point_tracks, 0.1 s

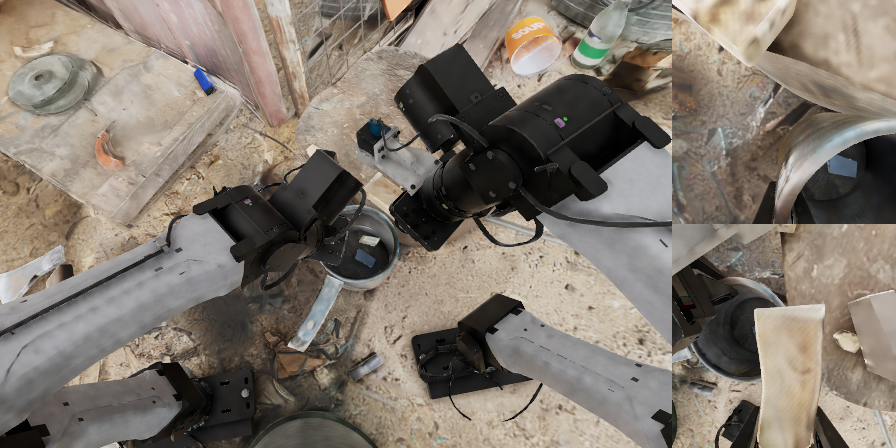R 100 -11 472, -17 19 97, 69 -68 26, 36. L -20 13 576, 20 -1 98, 96 22 -19, 11. Camera 643, -5 -39 -92
0: (458.1, 188.9, 0.356)
1: (398.5, 230.2, 0.465)
2: (426.0, 201.1, 0.480)
10: (301.6, 234.7, 0.458)
11: (333.1, 234.3, 0.573)
12: (314.4, 229.9, 0.579)

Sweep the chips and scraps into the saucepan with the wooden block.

0: (458.7, 189.4, 0.355)
1: (400.0, 228.3, 0.465)
2: (423.8, 203.2, 0.478)
10: (301.7, 234.5, 0.458)
11: (329.7, 233.5, 0.574)
12: (317.7, 230.7, 0.578)
